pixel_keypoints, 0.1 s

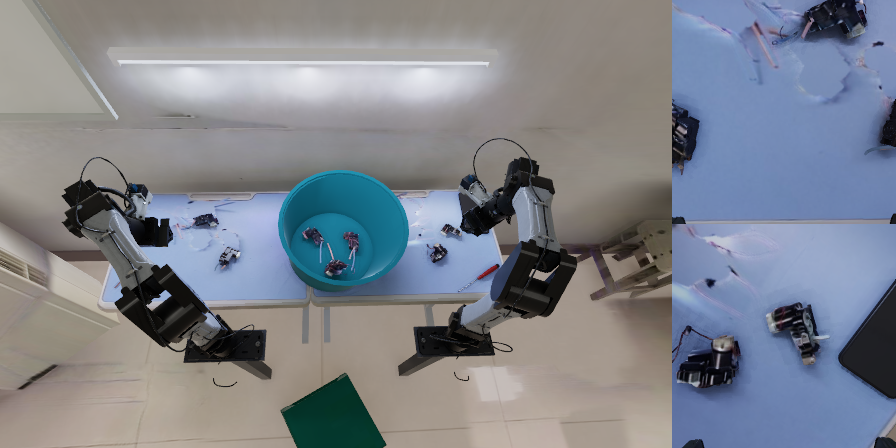R 390 -9 985, -20 27 94, 82 -48 31, 78. L -467 32 882, -2 17 99, 100 -3 2, 92. Camera 991, 2 -49 -87

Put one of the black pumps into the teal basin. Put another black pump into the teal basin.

R662478524625511520644485520 L282519523331530519289529521
